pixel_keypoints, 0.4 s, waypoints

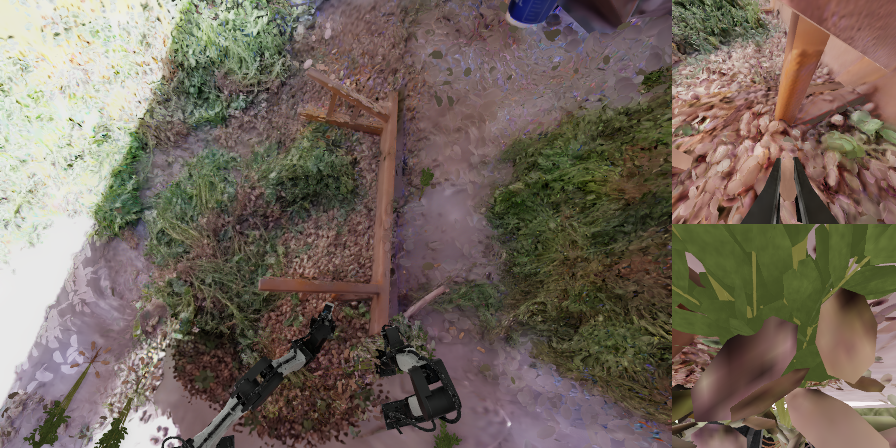R 144 532 1344, -42 46 78, 15 88 -44, 30. L -28 361 1461, 30 -53 79, 94 32 -14, 12. Camera 1520, 0 -45 -89

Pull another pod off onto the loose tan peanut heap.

R555701500537705495538714505 L483663506495629504491627503
